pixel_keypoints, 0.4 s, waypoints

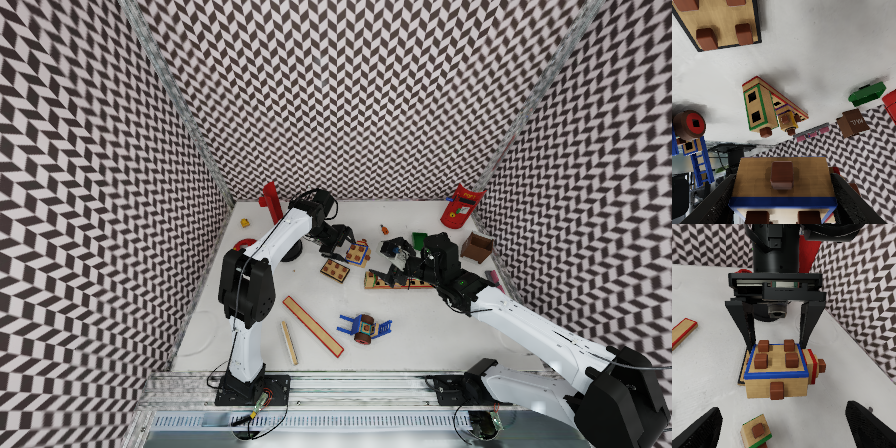R 127 98 678, -74 -14 66, 42 -86 28, 89. L 42 92 753, 68 55 49, 43 -84 34, 64. Camera 797, -1 -63 -78

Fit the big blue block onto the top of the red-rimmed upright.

R580568513534579510548526515 L489513489519532477513550497
